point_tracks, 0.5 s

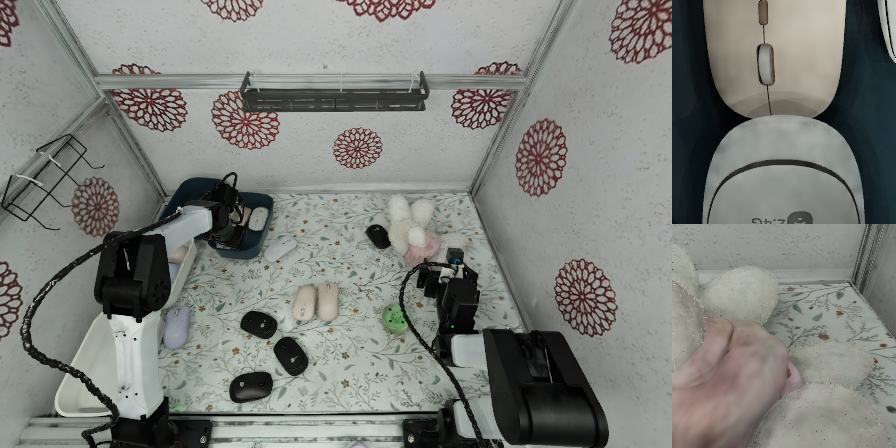R 281 107 787, 18 -58 80, 98 8 -16, 91. L -339 49 949, -19 31 93, 95 29 9, 59. Camera 796, 0 -64 -77
0: (449.5, 301.1, 0.692)
1: (421.9, 262.9, 0.796)
2: (466.2, 267.3, 0.779)
10: (222.0, 228.4, 0.837)
11: (240.7, 243.2, 0.952)
12: (215.9, 235.9, 0.945)

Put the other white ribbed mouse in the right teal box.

0: (449.5, 301.0, 0.692)
1: (422.0, 262.7, 0.796)
2: (466.2, 267.3, 0.778)
10: (221.7, 228.3, 0.837)
11: (242.8, 243.8, 0.953)
12: (213.3, 235.2, 0.944)
